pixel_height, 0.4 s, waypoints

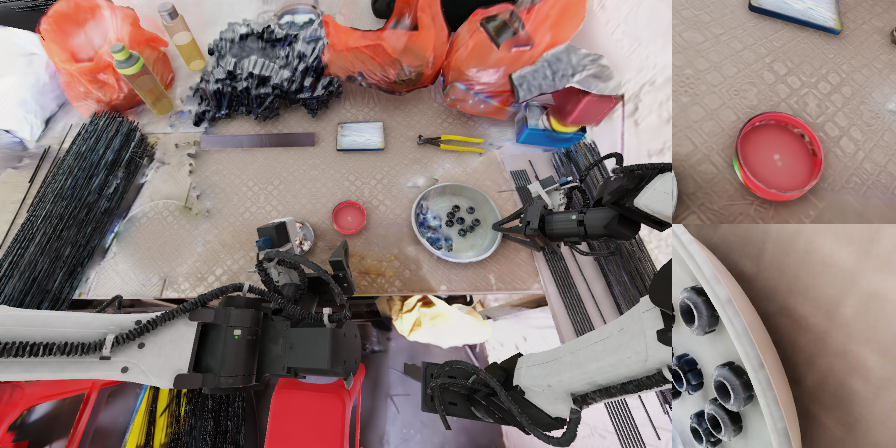R 316 563 231, -60 75 27, 70 66 -28, 27. L -59 435 150, 21 44 88, 94 -34 -6, 94. Camera 593, -6 91 41, 100 6 0

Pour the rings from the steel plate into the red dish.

R498232024498500502499 L310255168497507489501
